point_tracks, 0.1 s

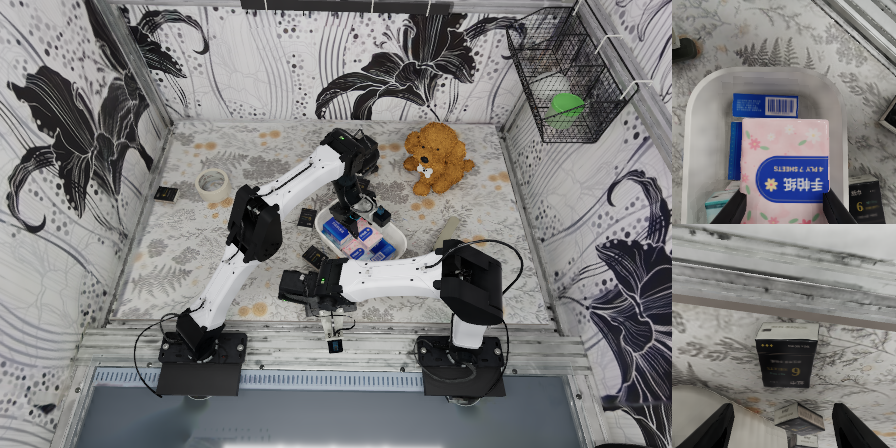R -15 186 904, -2 26 97, -99 11 -5, 68. L 64 12 933, 31 76 57, -73 57 -37, 43. Camera 940, 1 -50 -86
0: (329.8, 297.3, 0.788)
1: (347.5, 298.3, 0.906)
2: (311.7, 302.8, 0.902)
10: (347.6, 190.0, 0.864)
11: (352.7, 236.3, 0.921)
12: (370.4, 221.8, 0.944)

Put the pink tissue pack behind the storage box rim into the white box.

0: (329.1, 297.5, 0.786)
1: (346.5, 298.4, 0.905)
2: (311.0, 302.9, 0.900)
10: (347.2, 192.5, 0.875)
11: (352.6, 237.8, 0.930)
12: (367.2, 226.2, 0.952)
